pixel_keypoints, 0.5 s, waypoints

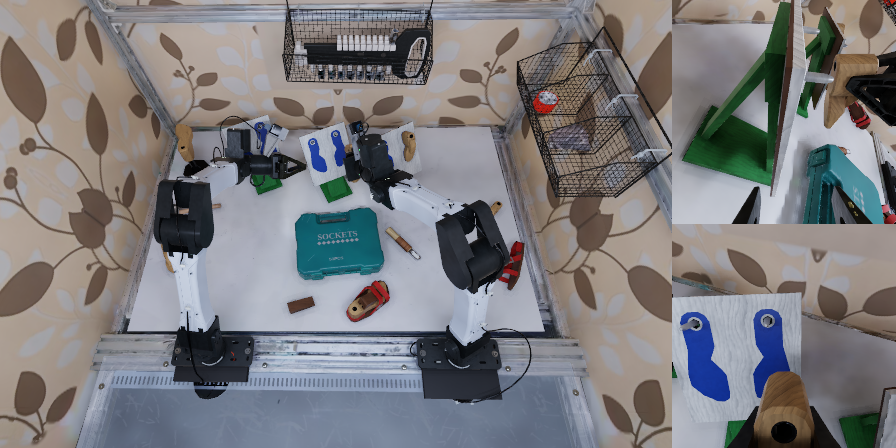R 47 -195 973, -30 -49 82, 93 -33 14, 29. L -104 -168 1011, 94 -4 34, 34 27 -90, 46. Camera 947, -2 -47 -88

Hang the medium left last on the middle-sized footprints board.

R527406504506379495513376492 L423412500467416496462411504
